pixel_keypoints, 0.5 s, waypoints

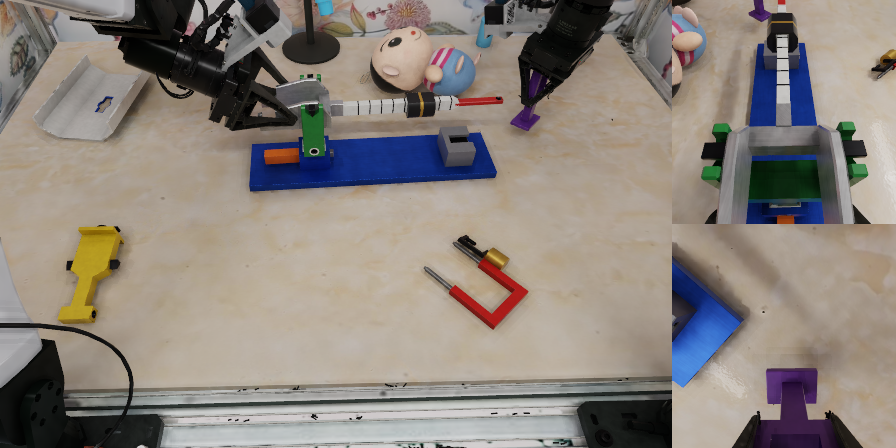R 289 -193 664, -9 57 82, 67 -57 47, 40. L -66 -157 602, 86 27 43, 6 77 -63, 56. Camera 481, -1 -63 -77

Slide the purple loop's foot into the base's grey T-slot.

R743197473696332471694303471 L360264500450343508450301493
